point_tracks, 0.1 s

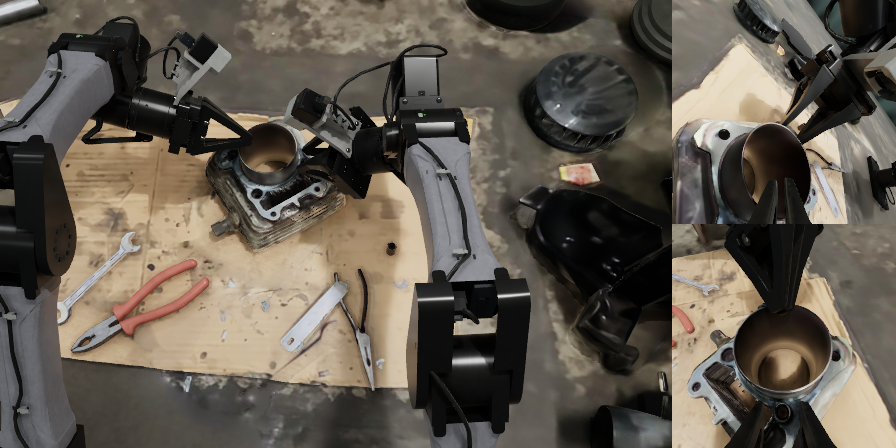R -37 -87 874, -78 4 62, 27 -88 39, 27. L -124 -115 866, 94 23 26, 16 37 -91, 7. Camera 868, 0 -41 -91
0: (382.8, 149.6, 0.799)
1: (303.6, 174.2, 0.865)
2: (313.7, 144.9, 0.883)
10: (150.6, 112.6, 0.835)
11: (242.5, 139.8, 0.853)
12: (241.9, 134.6, 0.878)

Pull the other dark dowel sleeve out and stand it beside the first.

0: (378.6, 156.4, 0.813)
1: (301.2, 179.2, 0.879)
2: (311.2, 151.2, 0.897)
10: (152.3, 116.0, 0.841)
11: (242.5, 146.2, 0.864)
12: (241.1, 140.5, 0.891)
